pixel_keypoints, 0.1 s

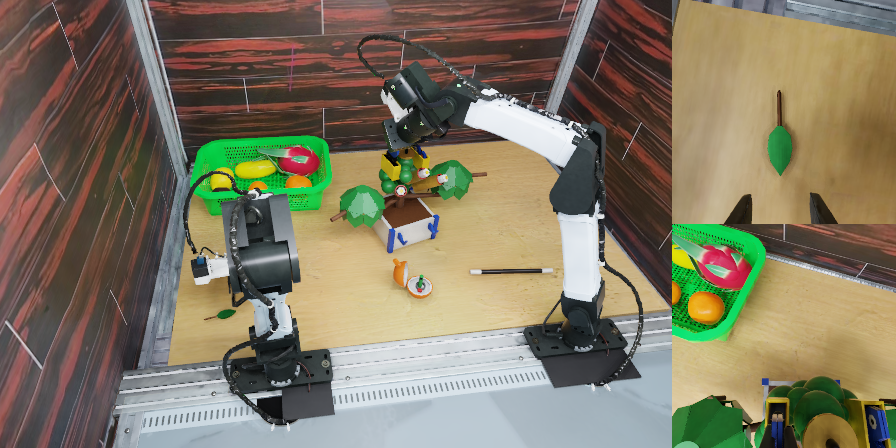R 126 -188 1019, -29 8 95, 91 -28 30, 5. L -219 155 975, -43 75 50, -32 -65 69, 37. Camera 835, 0 -73 -68

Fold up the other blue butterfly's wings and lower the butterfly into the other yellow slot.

R577364514550387513557384511 L418548500397590502402624498
